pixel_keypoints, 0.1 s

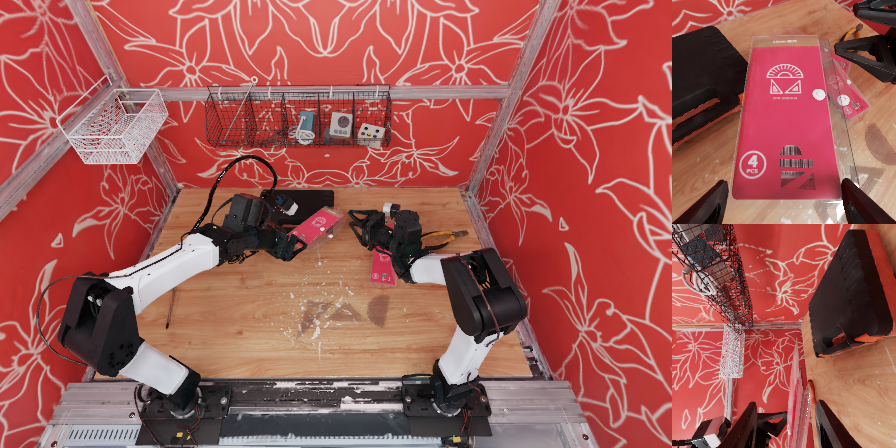R 49 -13 898, -73 -43 54, 10 71 70, 43. L -117 42 859, 57 6 82, 74 38 -55, 80. Camera 848, 0 -67 -74

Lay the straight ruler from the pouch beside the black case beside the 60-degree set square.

R550522514514486520516507511 L423522500464530513450517487
